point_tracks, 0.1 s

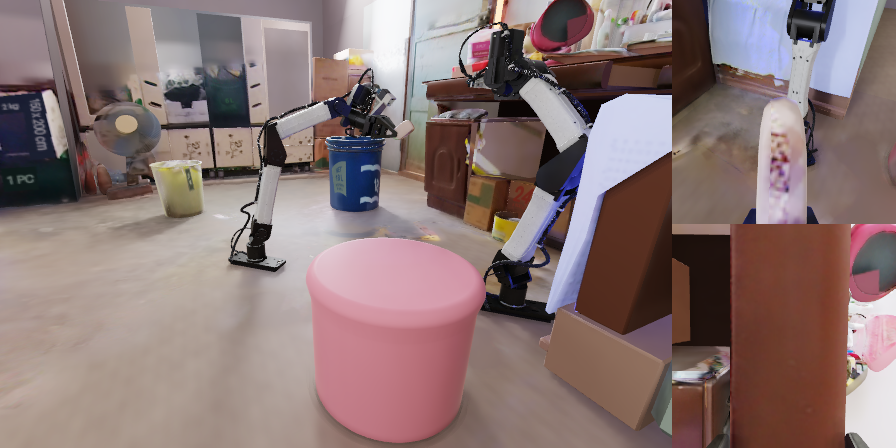R 521 -405 950, 69 -23 69, 0 -95 -31, 54. L 185 -280 1039, 73 45 -51, -65 24 -72, 18. Camera 512, 0 -95 -32
0: (505.1, 78.3, 0.867)
1: (517.2, 95.5, 0.962)
2: (521.5, 67.1, 0.939)
10: (365.5, 122.1, 1.100)
11: (392.3, 134.0, 1.025)
12: (398.7, 133.4, 1.052)

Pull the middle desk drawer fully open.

0: (505.1, 78.1, 0.865)
1: (517.3, 87.8, 0.955)
2: (519.1, 75.1, 0.945)
10: (365.5, 122.1, 1.099)
11: (393.8, 133.8, 1.031)
12: (397.2, 133.5, 1.046)
